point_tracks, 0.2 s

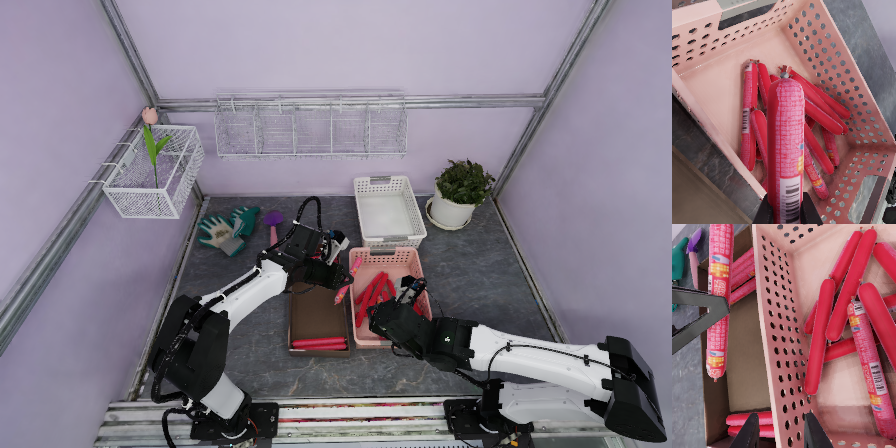R 95 220 766, -38 -6 92, 81 47 36, 28. L 32 148 833, 74 28 61, 63 6 -78, 15. Camera 870, 0 -64 -77
0: (402.6, 331.2, 0.655)
1: (367.1, 309.3, 0.757)
2: (381.8, 316.3, 0.774)
10: (313.0, 270.7, 0.760)
11: (352.3, 280.3, 0.820)
12: (343.6, 277.7, 0.847)

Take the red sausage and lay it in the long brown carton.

0: (397.5, 324.6, 0.650)
1: (366.1, 306.7, 0.759)
2: (381.8, 314.3, 0.771)
10: (301.8, 266.8, 0.777)
11: (338.0, 282.9, 0.837)
12: (331.8, 278.7, 0.861)
